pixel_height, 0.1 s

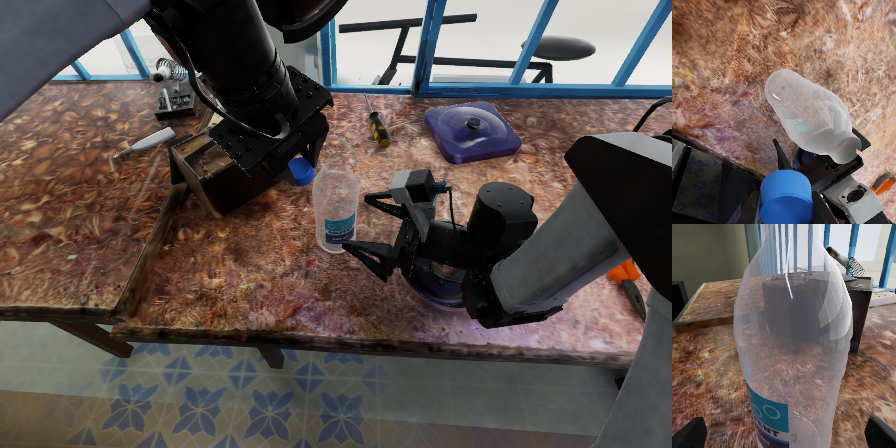R 38 407 296, -92 9 38, 38 4 92, 93. L -43 271 273, 20 96 19, 72 -28 64, 29. Camera 486, 0 81 58, 100 0 0

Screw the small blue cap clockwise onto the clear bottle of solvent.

R343213077503502500501 L299168213500500500490
